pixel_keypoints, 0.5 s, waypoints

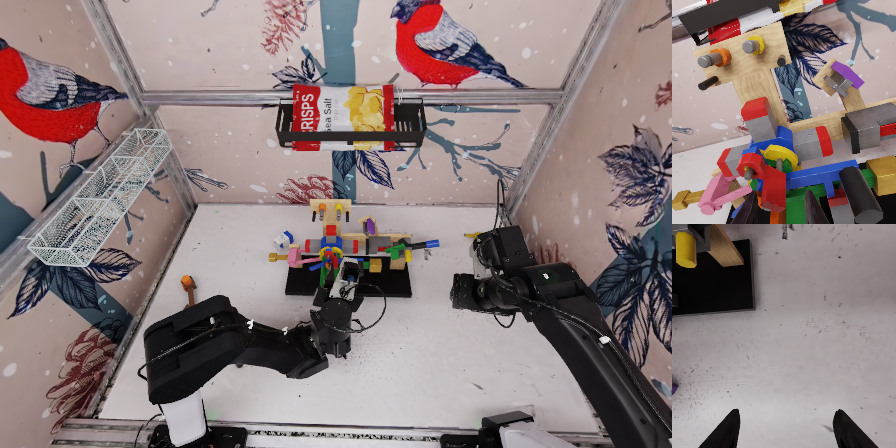R 277 155 676, -3 28 96, 99 14 -1, 58. L 7 107 757, 3 -71 71, 97 20 16, 28. Camera 802, -2 -70 -72

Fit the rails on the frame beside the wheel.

R609581571571622522607653481 L475628422494563440467553433
